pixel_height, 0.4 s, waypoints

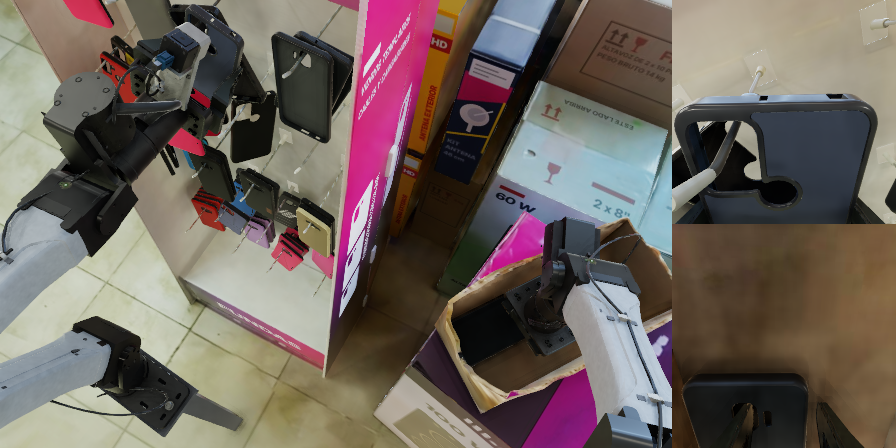R 304 789 201, 7 100 4, 43 0 -90, 43. L -158 476 464, 48 3 87, 81 36 -46, 75. Camera 809, 0 90 44, 100 0 0

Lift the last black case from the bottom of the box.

R527328018500499500501 L219051328501500500486
